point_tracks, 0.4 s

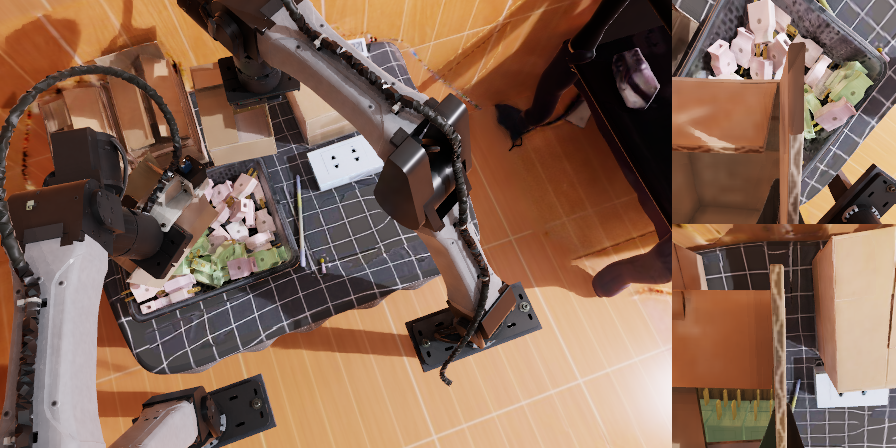R -112 -194 732, -9 10 99, 96 -24 12, 2. L -225 26 671, 15 13 98, 82 53 -20, 3. Camera 808, 0 -31 -95
0: (257.7, 63.0, 0.613)
1: (255.9, 98.7, 0.730)
2: (270.2, 95.6, 0.733)
10: (126.3, 233.4, 0.553)
11: (182.1, 246.8, 0.669)
12: (169.8, 238.1, 0.673)

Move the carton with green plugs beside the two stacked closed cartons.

0: (254.6, 52.8, 0.636)
1: (259.0, 85.0, 0.755)
2: (271.5, 83.0, 0.756)
10: (126.3, 233.4, 0.554)
11: (181.8, 246.7, 0.669)
12: (170.2, 238.4, 0.673)
